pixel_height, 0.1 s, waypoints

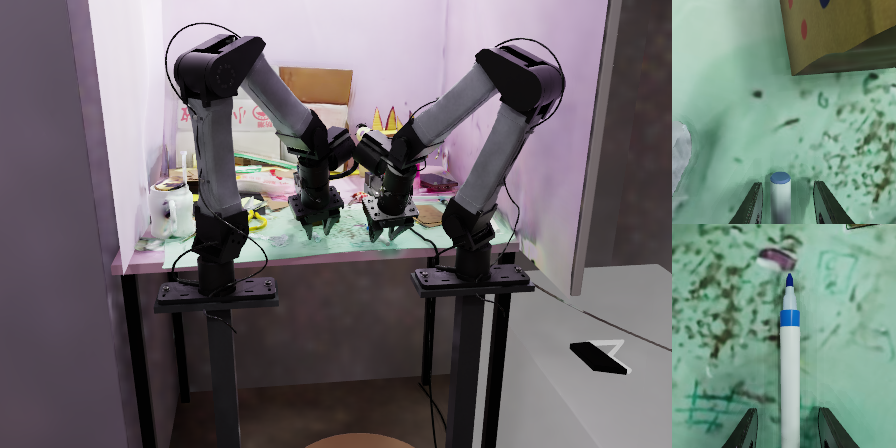R 95 495 1261, -15 90 42, 94 0 35, 41. L -40 492 1278, 2 93 38, 94 -15 31, 35. Camera 510, 0 35 94, 100 0 0

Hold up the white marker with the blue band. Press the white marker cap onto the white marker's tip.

R383238011499499499499 L316236010497501501499
